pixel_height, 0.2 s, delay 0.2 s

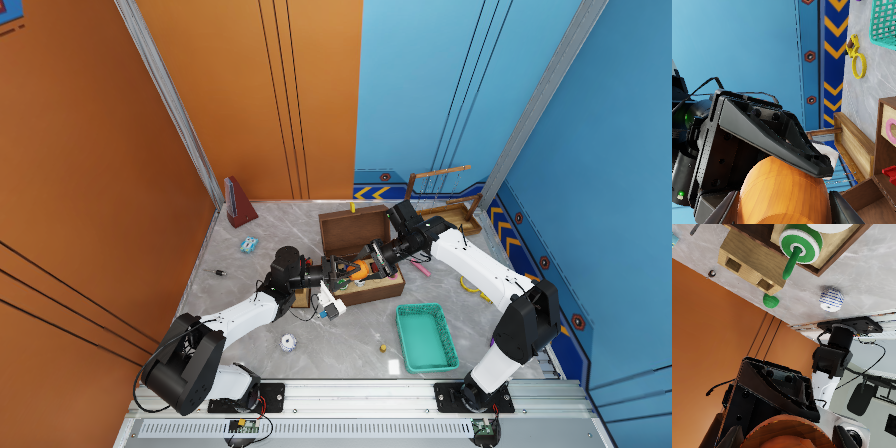R 57 651 390, -80 57 -16, 44 40 -80, 51. L 46 644 381, 99 5 14, -7 99 12, 50. Camera 879, -1 76 65, 100 1 0

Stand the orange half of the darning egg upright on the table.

R359270231501501501459 L355272231498498500514
